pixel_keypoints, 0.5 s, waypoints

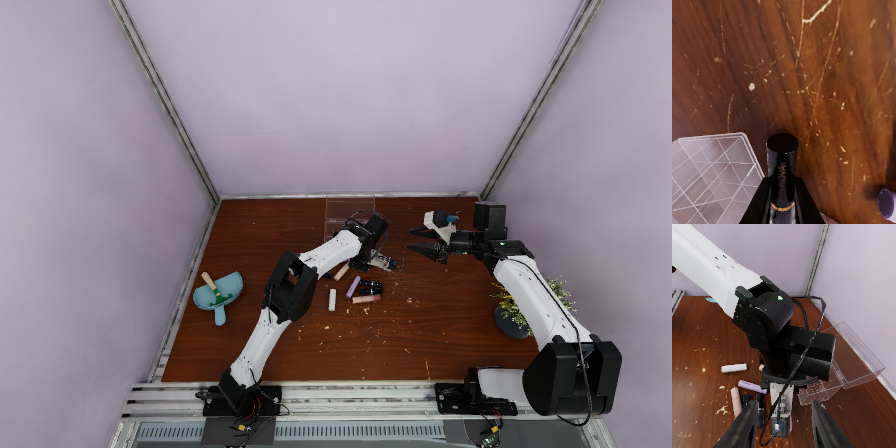R 200 38 742, -90 -6 42, 27 -84 47, 40. L 95 129 991, 12 36 92, -32 89 -31, 18. Camera 872, -2 -63 -77

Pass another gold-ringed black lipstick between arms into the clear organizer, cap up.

R625527499574539497577505502 L511516431525541425526533420
